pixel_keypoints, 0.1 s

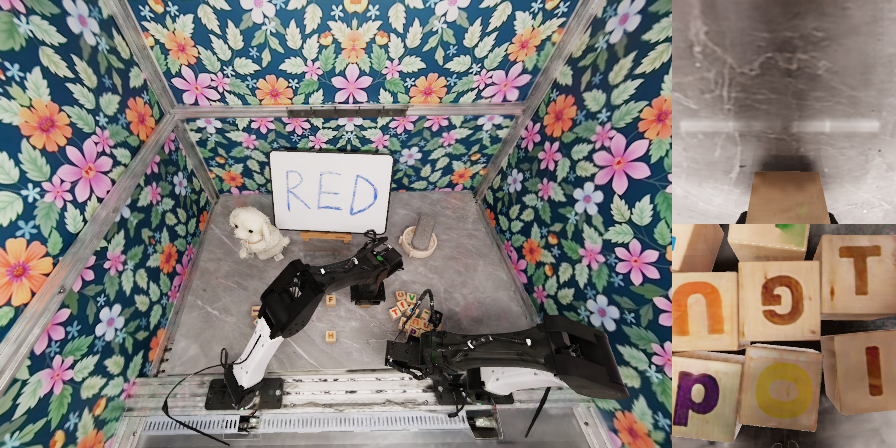R 247 362 795, 19 25 95, 91 32 -26, 0. L 93 252 879, -1 63 78, 100 0 1, 29. Camera 875, 0 -62 -79

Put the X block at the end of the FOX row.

R589697500581682500587687500 L532591500532616500525616501
